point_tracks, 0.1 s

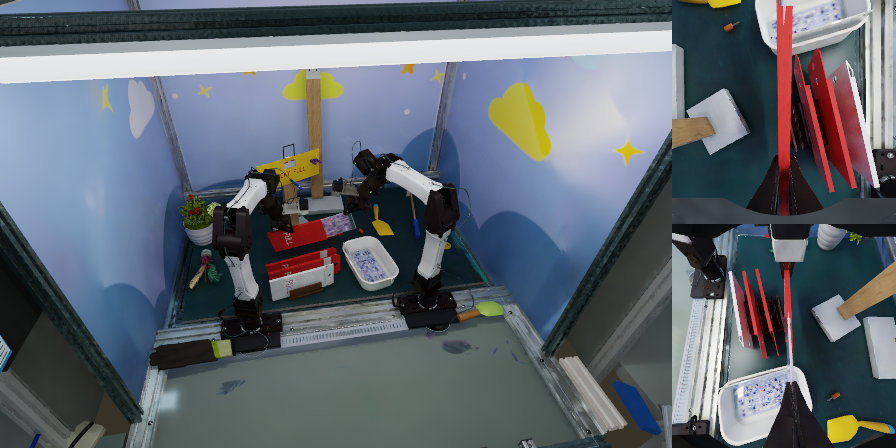R 37 -44 1330, -59 64 49, -13 -67 73, 1. L -166 20 1350, 42 64 64, 12 66 -74, 9. Camera 1051, 0 -78 -62
0: (367.6, 188.5, 1.271)
1: (346.8, 213.7, 1.322)
2: (345.9, 209.9, 1.337)
10: (272.5, 207.4, 1.273)
11: (290.4, 232.2, 1.339)
12: (290.1, 226.7, 1.361)

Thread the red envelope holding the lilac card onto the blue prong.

0: (367.6, 188.5, 1.271)
1: (346.7, 213.6, 1.322)
2: (345.9, 210.0, 1.337)
10: (272.7, 208.1, 1.276)
11: (289.2, 232.9, 1.345)
12: (289.0, 228.1, 1.364)
